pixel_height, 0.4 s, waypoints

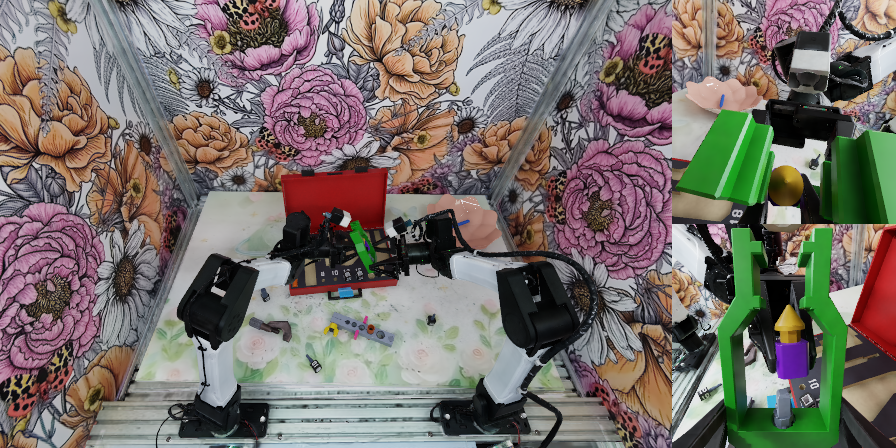R 109 708 489, -98 19 3, 8 23 97, 76. L 74 681 503, 99 8 8, 10 -27 -96, 21. Camera 881, 1 76 65, 100 -1 0

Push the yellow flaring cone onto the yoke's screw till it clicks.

R374256175502501500458 L341257176487499503479
